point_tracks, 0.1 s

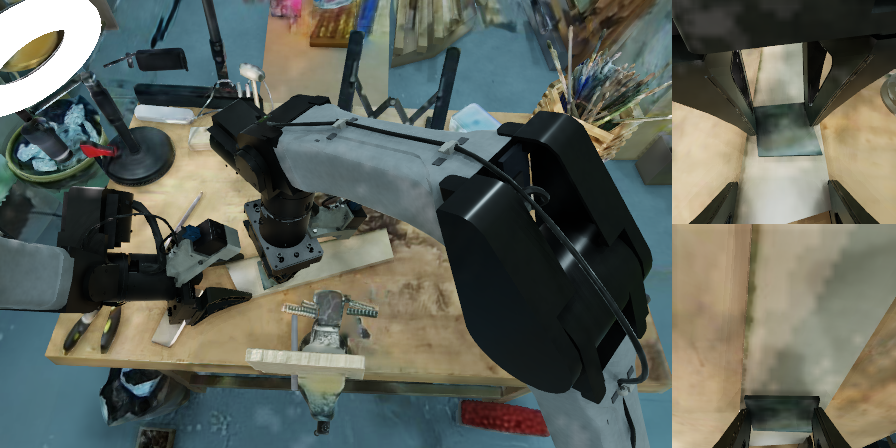R -80 55 596, -18 57 80, 44 77 -45, 41. L -133 73 596, 81 8 58, 27 83 -49, 58. Camera 570, 2 -50 -87
0: (285.3, 212.4, 0.500)
1: (269.1, 246.7, 0.610)
2: (286.2, 283.3, 0.582)
10: (145.1, 277.3, 0.526)
11: (243.6, 303.9, 0.577)
12: (234.3, 253.2, 0.615)

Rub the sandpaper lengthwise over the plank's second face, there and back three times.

0: (329.9, 208.2, 0.509)
1: (311.0, 247.5, 0.617)
2: (325.3, 275.8, 0.593)
10: (145.2, 277.2, 0.526)
11: (242.9, 299.6, 0.580)
12: (235.1, 257.0, 0.612)
